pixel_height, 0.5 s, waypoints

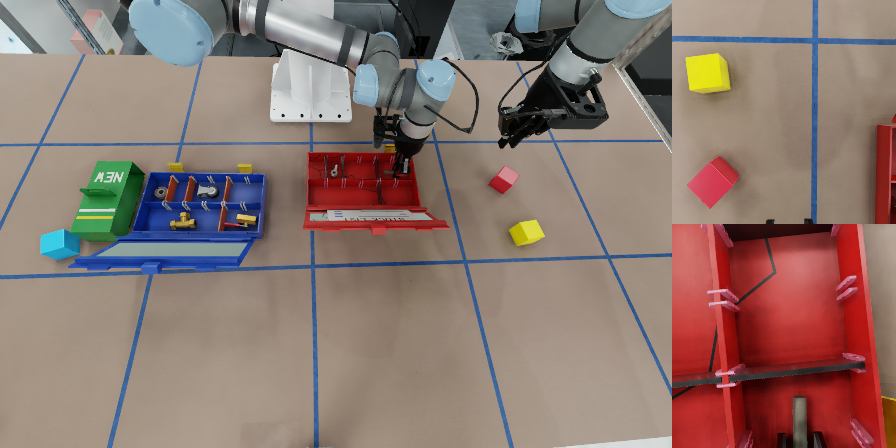R 212 680 489, 0 100 0, 6 0 100, 23. L 418 486 439, 0 100 0, -100 0 -4, 24. Camera 704, 4 91 42, 100 -5 0

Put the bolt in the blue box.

R396171019500501500477 L509141219500500500499
